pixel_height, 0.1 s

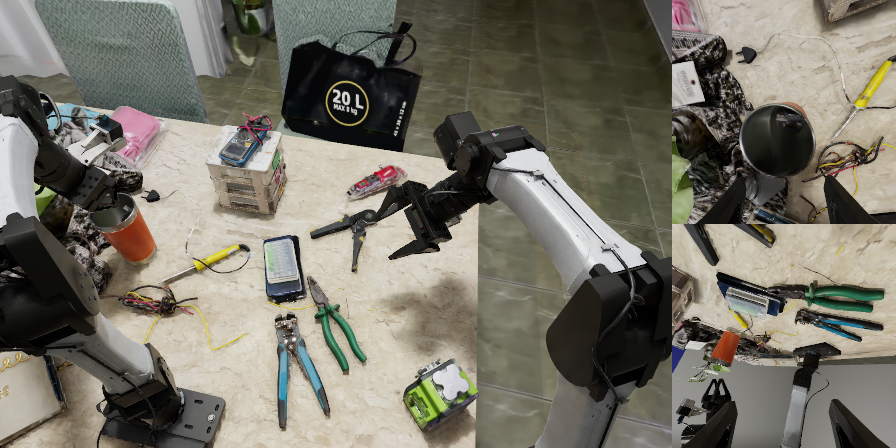R 87 562 396, -69 72 -6, 34 26 -90, 69. L -424 554 480, 0 94 33, 88 16 -45, 59. Camera 778, 0 80 60, 100 0 0

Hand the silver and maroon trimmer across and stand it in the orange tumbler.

done
